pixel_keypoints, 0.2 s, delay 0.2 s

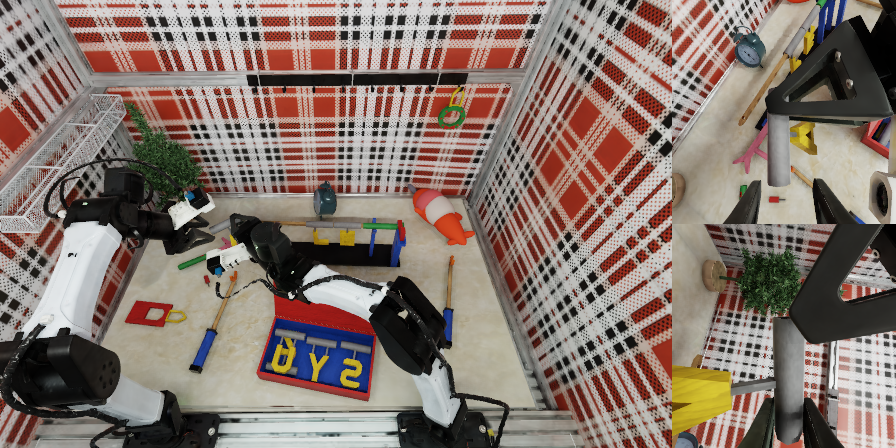R -239 -6 793, -65 -52 55, -15 -62 -77, 19. L -303 16 764, 57 11 82, 46 78 -42, 38. Camera 882, 0 -65 -76

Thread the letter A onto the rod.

R428538500404503497400490504 L325502519381524515372492518
